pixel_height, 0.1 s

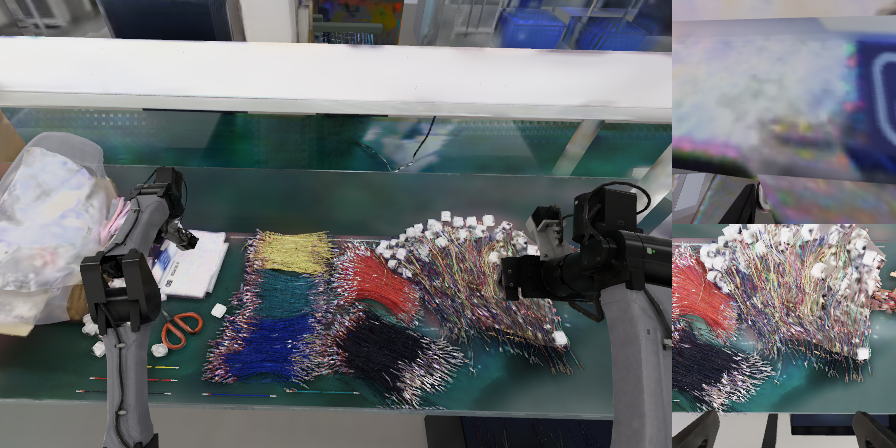R 344 518 339, 2 89 46, 100 -1 -3, 92. L -503 723 618, -66 72 19, -15 13 -98, 33. Camera 820, 1 74 68, 100 -2 0

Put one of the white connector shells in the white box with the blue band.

R528283303 L149241062495502490497
